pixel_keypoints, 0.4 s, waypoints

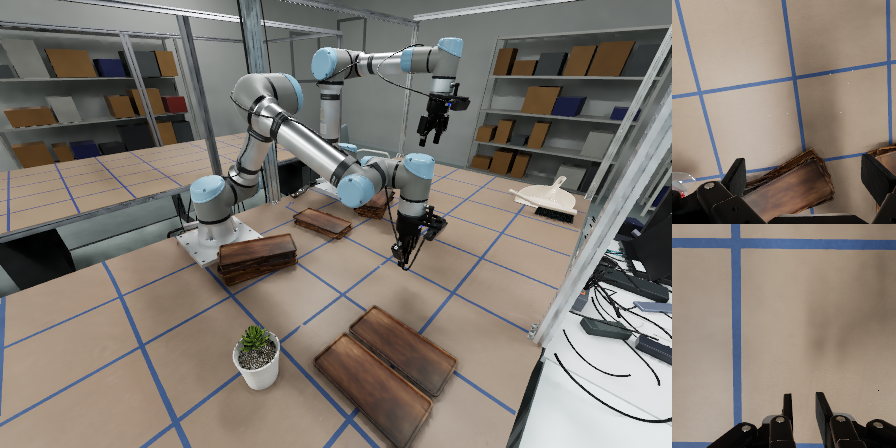R 208 116 825, -1 87 50, -67 37 -64, 22. L 344 -292 988, -7 86 51, -77 27 -57, 87. Camera 592, 0 -87 -50

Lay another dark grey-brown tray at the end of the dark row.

R543460667544502656536510654 L600331500
